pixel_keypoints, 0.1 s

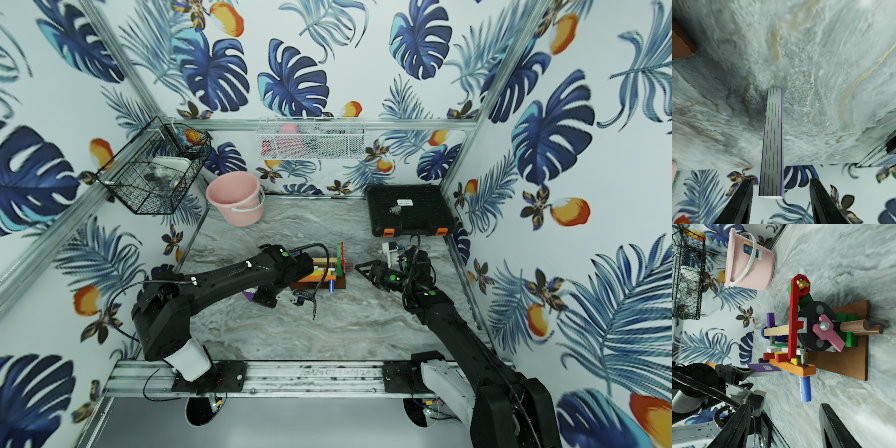R 85 150 707, -79 -12 60, 47 50 73, 50. L -236 228 717, -50 47 73, -17 77 -61, 41. Camera 808, 0 -63 -78

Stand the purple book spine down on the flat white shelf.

R562585500521563495530576505 L440589526425620518433589526
